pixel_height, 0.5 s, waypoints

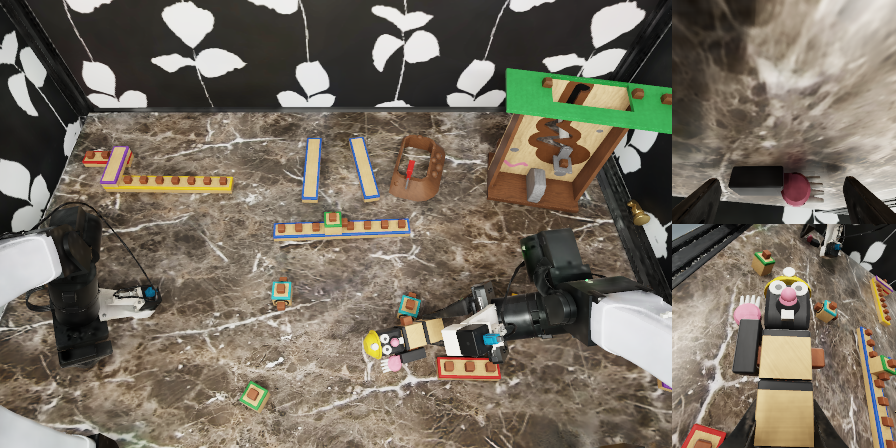R 139 616 205, -86 50 3, -21 -41 89, 31. L -413 689 218, -34 93 -15, 43 1 -90, 89. Camera 712, -1 85 53, 100 1 0

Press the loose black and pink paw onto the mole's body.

R435329096500500500469 L082337016500498501501
